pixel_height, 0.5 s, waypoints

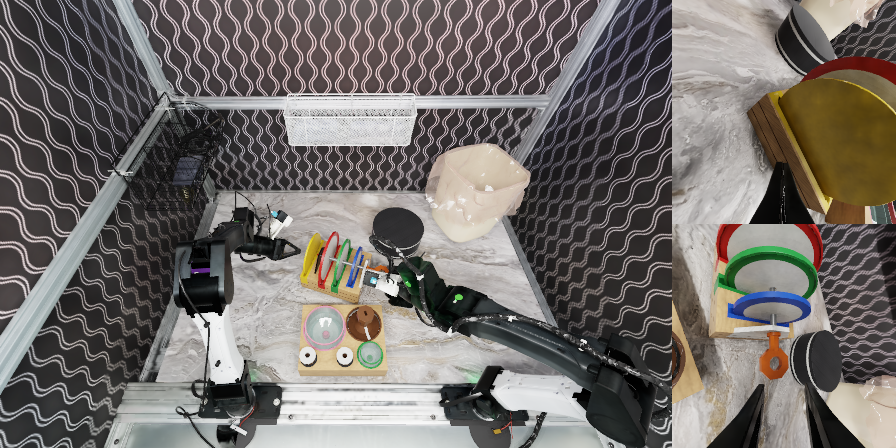R 135 709 401, -35 61 71, 28 -65 70, 35. L -133 787 533, 85 51 16, 49 -61 -62, 0. Camera 870, -1 77 63, 100 1 0

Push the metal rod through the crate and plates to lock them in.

R385272133446496513493 L296251083500500500500
